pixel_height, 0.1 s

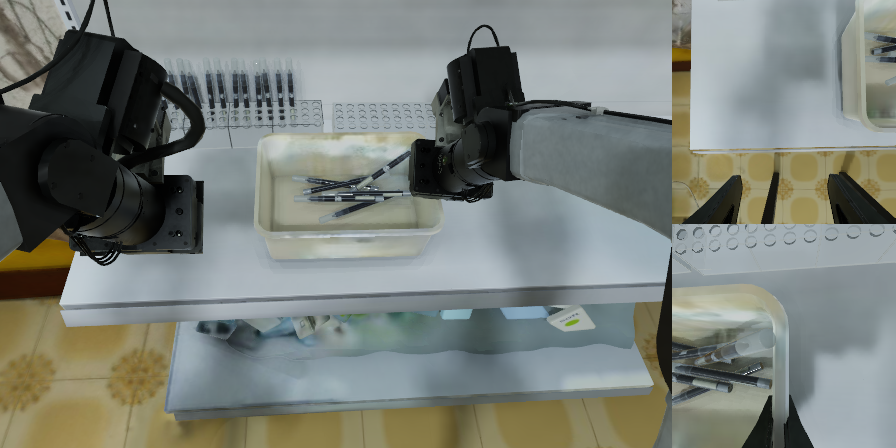R 139 489 435, -16 84 52, 99 16 5, 7. L -170 403 289, -3 88 47, 100 1 5, 62. Camera 561, 2 81 59, 100 -2 0

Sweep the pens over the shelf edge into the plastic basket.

R424189057496498501493 L163227158500500500499
